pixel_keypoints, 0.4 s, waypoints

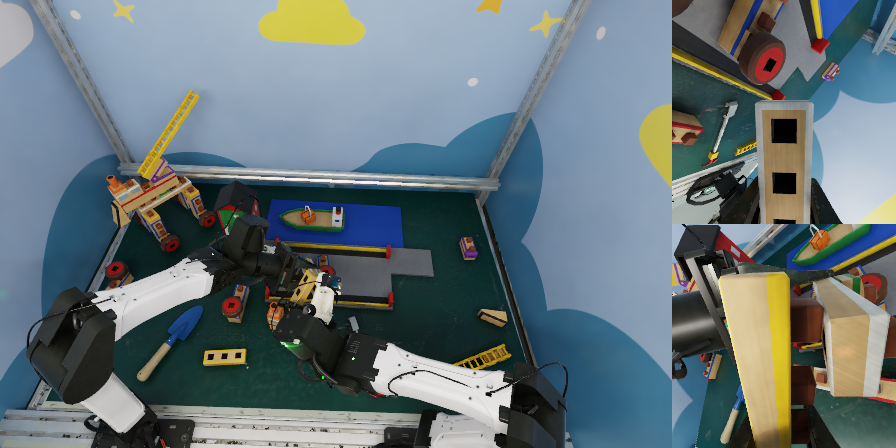R -86 177 758, -40 -28 87, 78 39 48, 27. L -62 114 841, 81 21 55, 35 -92 -16, 31. Camera 901, 3 -62 -78

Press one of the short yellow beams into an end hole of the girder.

R479666499456614506463618489 L426561499475567501472578496
